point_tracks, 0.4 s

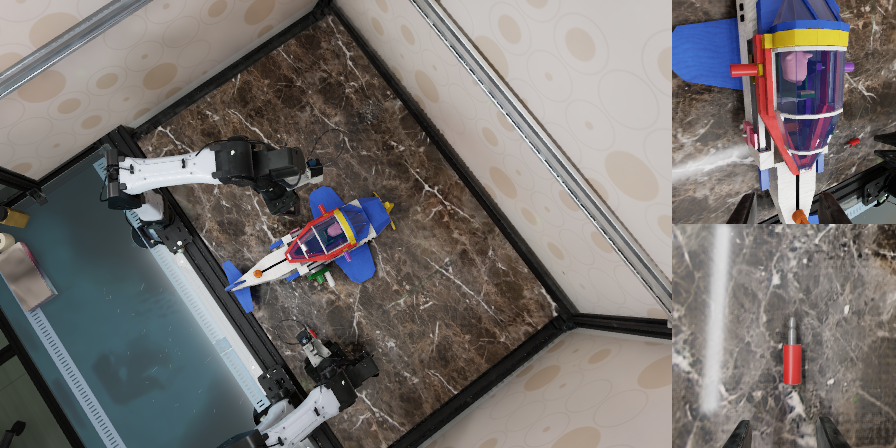R -46 327 1261, -30 -24 92, 78 -62 9, 36. L -102 -40 1124, 34 42 84, 40 74 -54, 34. Camera 1346, 0 -15 -99
0: (331.8, 372.2, 1.150)
1: (310.2, 355.1, 1.258)
2: (326.9, 341.4, 1.263)
10: (268.8, 181.3, 1.024)
11: (296.4, 215.2, 1.110)
12: (288.4, 198.5, 1.139)

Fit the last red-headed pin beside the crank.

0: (331.8, 371.7, 1.150)
1: (310.3, 354.2, 1.258)
2: (327.3, 340.5, 1.263)
